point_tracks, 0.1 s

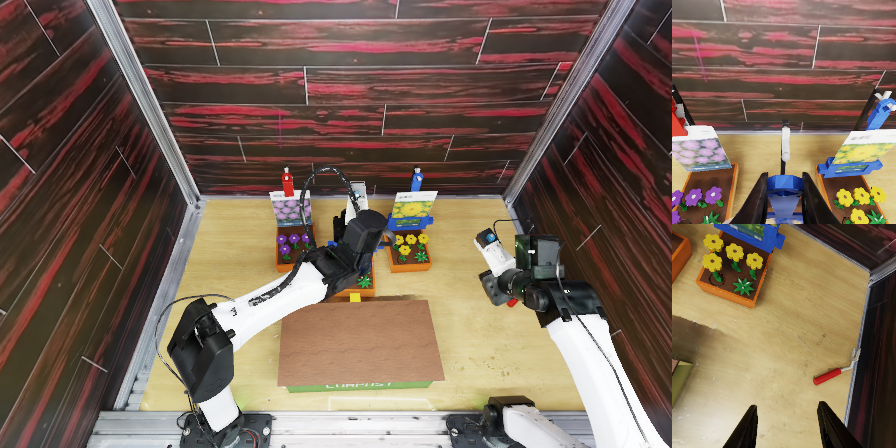R 355 116 766, 1 0 100, 90 -44 -1, 45. L 49 -37 794, 4 -61 79, 100 0 -5, 26. Camera 914, 0 -63 -78
0: (520.1, 284.9, 0.646)
1: (479.1, 281.5, 0.767)
2: (504.7, 268.9, 0.766)
10: (357.2, 241.6, 0.699)
11: (366.4, 208.4, 0.793)
12: (346.9, 208.4, 0.795)

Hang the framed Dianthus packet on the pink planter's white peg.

0: (524.4, 281.1, 0.675)
1: (487.5, 278.0, 0.797)
2: (515.4, 271.6, 0.791)
10: (358.8, 244.9, 0.722)
11: (364.5, 213.1, 0.818)
12: (350.1, 213.0, 0.819)
